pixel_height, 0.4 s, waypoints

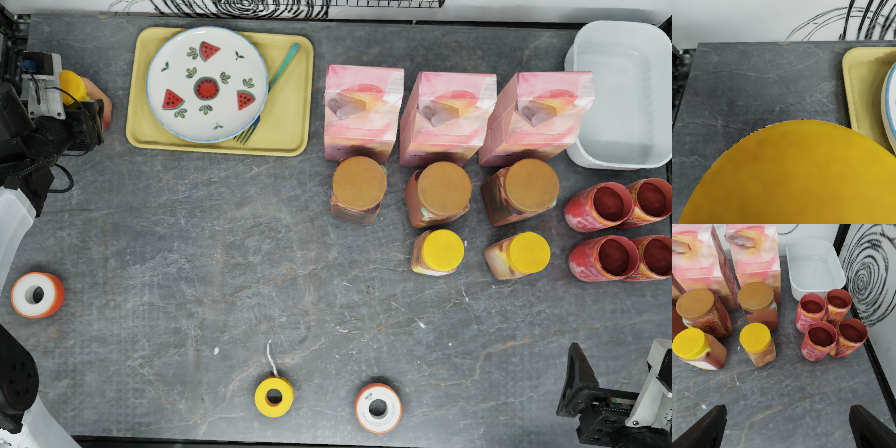R 328 619 -61, 9 62 78, 99 1 -12, 89. L -402 813 317, 3 69 72, 100 -1 -3, 62. Camera 865, 1 99 15, 100 -1 0

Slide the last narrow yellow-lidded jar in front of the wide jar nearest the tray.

R616360245500499500501 L078105053501500501489
